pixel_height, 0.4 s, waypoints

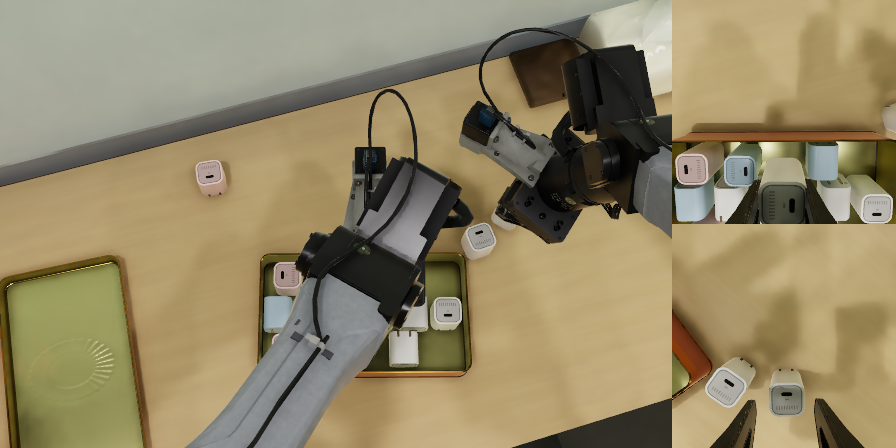R 195 776 295, -29 94 19, 56 0 83, 44. L 31 760 215, 1 94 34, 100 -1 0, 29. Camera 838, 0 95 32, 100 0 0

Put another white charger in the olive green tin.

R512208032500500499501 L366275042500499500490
